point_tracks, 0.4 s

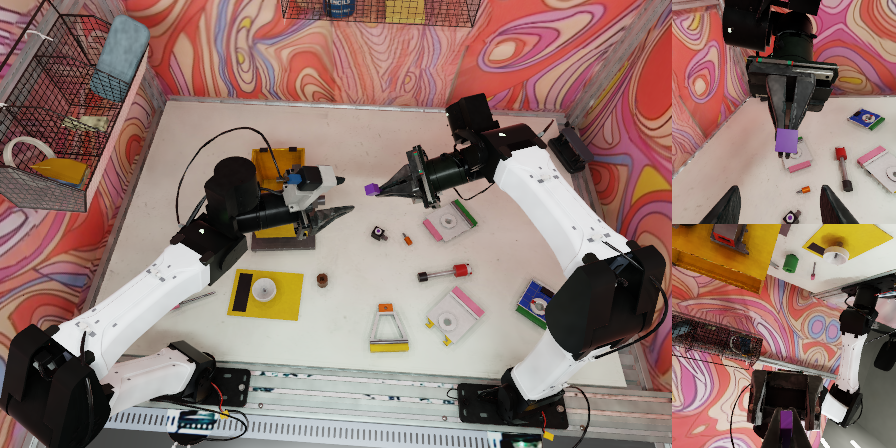R 80 -56 708, -91 27 31, 22 96 -20, 4. L 11 -48 674, 94 -21 28, 28 92 -27, 50. Camera 853, 0 -48 -88
0: (449.9, 170.6, 0.671)
1: (380.1, 185.8, 0.711)
2: (383.4, 198.7, 0.706)
10: (272.0, 209.6, 0.641)
11: (348.6, 214.3, 0.665)
12: (336.6, 176.8, 0.683)

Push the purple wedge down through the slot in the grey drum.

0: (447.1, 175.1, 0.679)
1: (378.4, 192.4, 0.715)
2: (381.3, 202.8, 0.710)
10: (281.9, 209.9, 0.645)
11: (358.1, 216.9, 0.664)
12: (347.7, 178.1, 0.681)
